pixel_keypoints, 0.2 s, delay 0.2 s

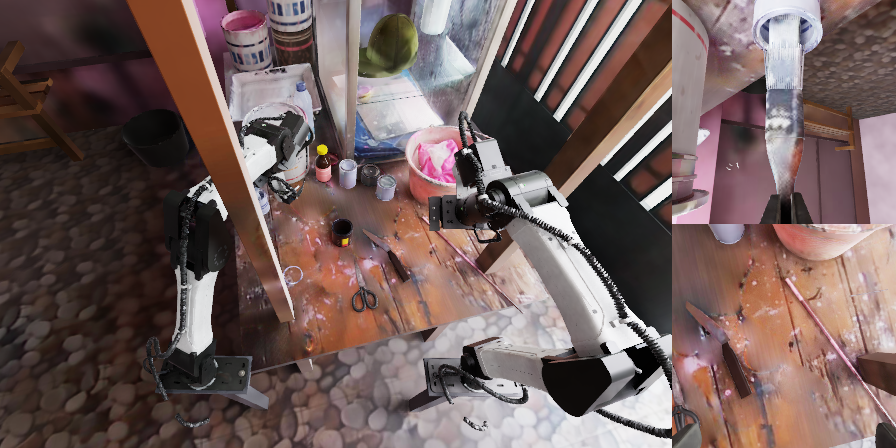R 256 -15 705, 3 10 99, 100 -1 -3, 93. L -220 -143 865, -57 1 82, -60 68 -42, 6. Camera 826, -1 -56 -83

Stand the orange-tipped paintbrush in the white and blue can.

R639478500589490500645489500 L436411510415426511420420507
